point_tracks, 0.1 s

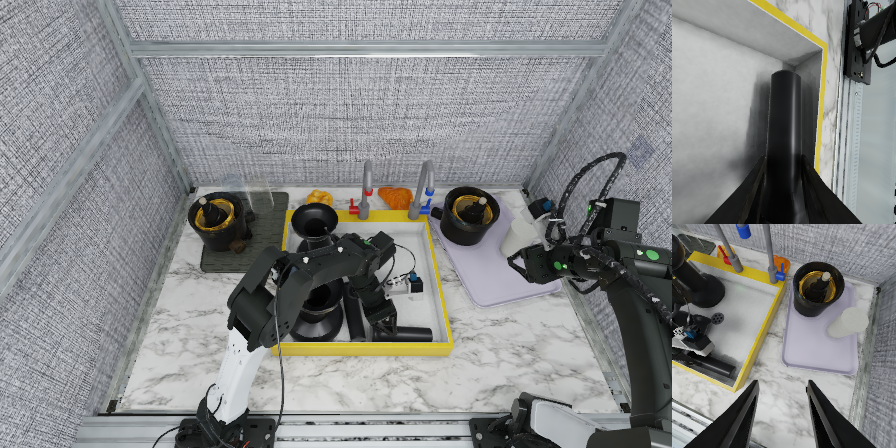R 382 67 727, -23 3 97, 94 -26 23, 50. L 129 242 844, 47 82 34, 7 35 -93, 36. Camera 862, 0 -64 -77
0: (575.1, 261.3, 0.611)
1: (509.2, 261.9, 0.719)
2: (537.1, 252.3, 0.735)
10: (368.3, 288.0, 0.804)
11: (393.1, 333.7, 0.818)
12: (388.0, 319.3, 0.870)

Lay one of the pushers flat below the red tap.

0: (575.2, 261.3, 0.611)
1: (509.1, 261.9, 0.719)
2: (537.2, 252.3, 0.735)
10: (368.7, 288.1, 0.803)
11: (392.3, 329.3, 0.832)
12: (390.5, 324.1, 0.851)
